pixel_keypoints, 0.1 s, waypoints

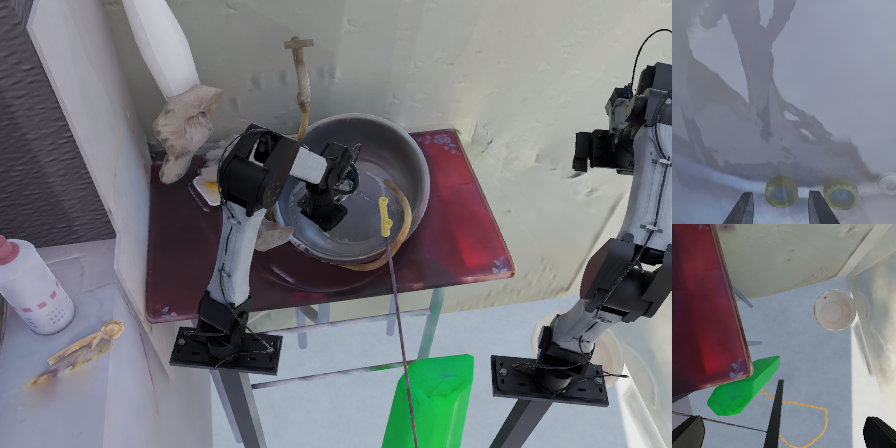R 479 -104 1081, 3 20 98, 99 10 -5, 92. L -29 -2 1437, 3 43 90, 75 58 -31, 33. Camera 1087, 0 -63 -78

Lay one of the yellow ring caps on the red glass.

L484470506494512507480496505
